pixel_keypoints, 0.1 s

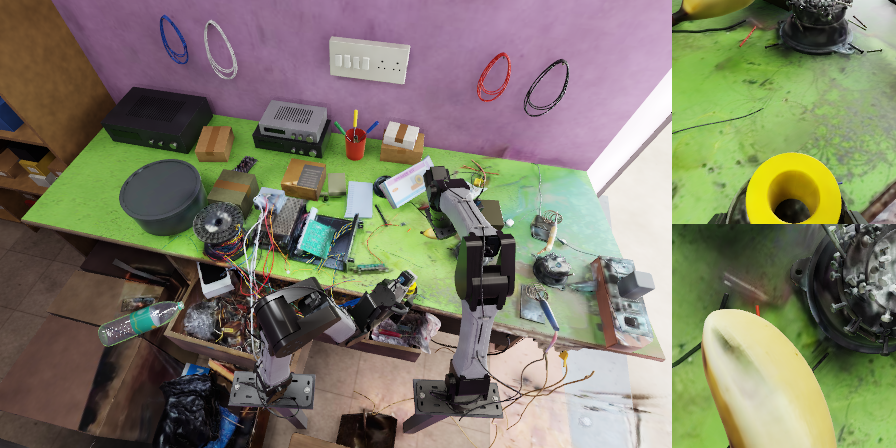R 322 22 1066, 31 41 86, 30 81 -49, 35. L 193 185 991, 69 -27 67, 66 61 -43, 54. Camera 983, -2 -57 -82

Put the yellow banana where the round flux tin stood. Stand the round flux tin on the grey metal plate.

R594517456594530459600551463 L529646488566631487550605485
